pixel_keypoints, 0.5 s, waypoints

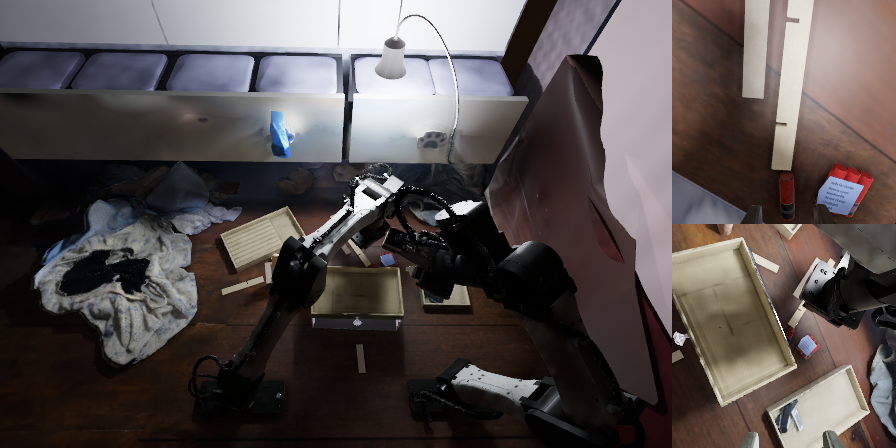R 150 73 667, -37 4 93, 40 -89 20, 31. L 81 49 989, -5 44 90, 79 -53 30, 25. Camera 943, 2 -56 -83

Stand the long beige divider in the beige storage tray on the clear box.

R621563500574573501582540499 L540508523534521526519533522
